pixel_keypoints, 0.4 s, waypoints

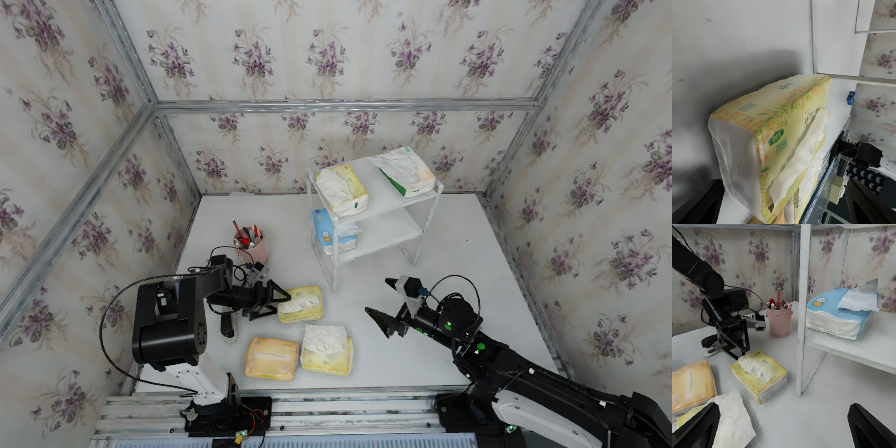R 106 172 733, -81 -37 46, 58 -60 55, 92. L -161 227 875, 82 28 50, 56 -56 -61, 86. Camera 874, 1 -64 -77

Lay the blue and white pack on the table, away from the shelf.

R584644493528606493556584524 L378609394433586423416624419
